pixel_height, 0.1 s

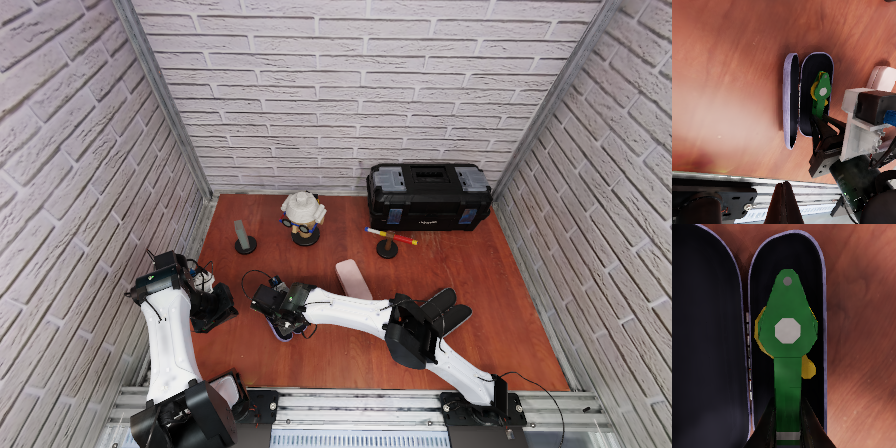R -106 861 344, -9 93 34, 83 -12 54, 16. L -243 727 298, 35 91 23, 76 -42 50, 0. Camera 900, 1 78 62, 100 -2 0

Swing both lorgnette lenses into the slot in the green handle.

R295317030497499500484 L233312173
